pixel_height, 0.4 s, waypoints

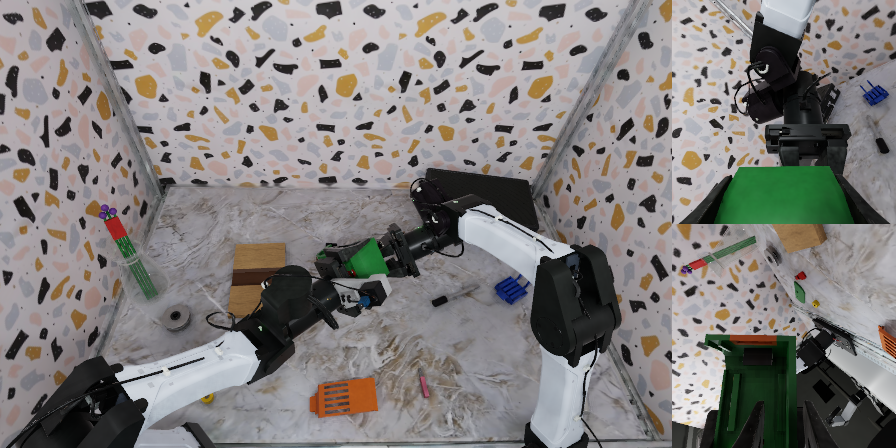R 79 643 459, -90 32 -29, 43 74 -52, 28. L 81 579 424, 78 1 63, 43 72 -54, 74. Camera 848, 2 75 66, 100 -3 0

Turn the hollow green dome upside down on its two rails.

R353274198500501497501 L372262267500500500460
